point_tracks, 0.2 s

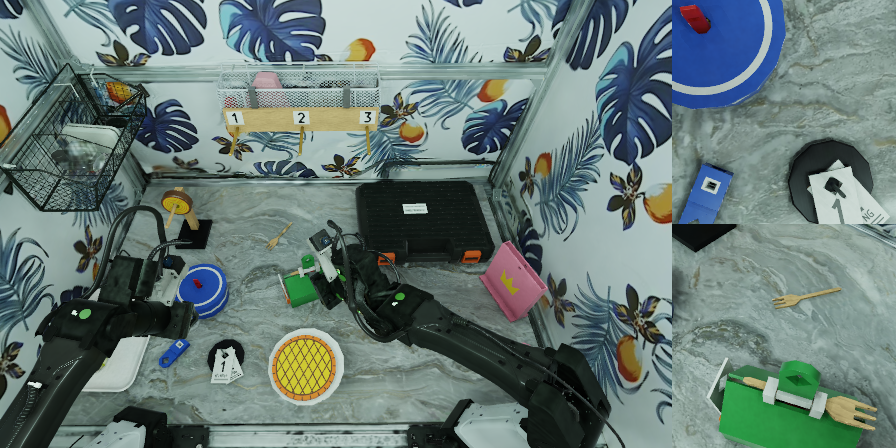R -29 96 800, -51 -20 84, 78 -52 35, 51. L -314 186 771, 14 21 97, 98 12 -16, 51. Camera 898, 0 -63 -78
0: (353.4, 289.0, 0.699)
1: (308.6, 279.0, 0.787)
2: (335.5, 260.1, 0.812)
10: (144.5, 317.5, 0.655)
11: (197.5, 318.5, 0.766)
12: (165.6, 312.7, 0.777)

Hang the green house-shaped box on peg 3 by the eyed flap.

0: (345.8, 300.0, 0.700)
1: (308.6, 273.1, 0.793)
2: (340.6, 262.1, 0.810)
10: (137.2, 311.7, 0.640)
11: (191.3, 305.8, 0.755)
12: (157.8, 300.1, 0.763)
